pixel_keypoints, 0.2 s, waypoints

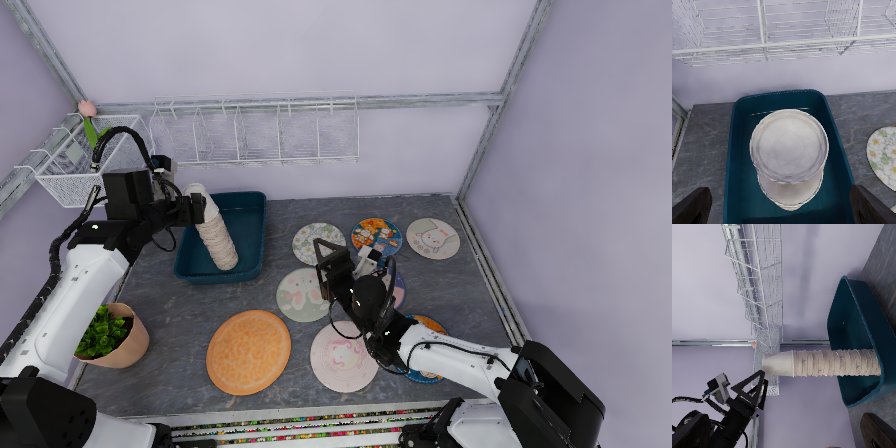R -37 72 685, -56 -62 55, 1 66 75, 93. L -355 -52 716, 0 -31 95, 100 0 0, 85. Camera 818, 0 -66 -76

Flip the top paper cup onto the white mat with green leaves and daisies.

R515607500482525500485568500 L331480551376459542337459542
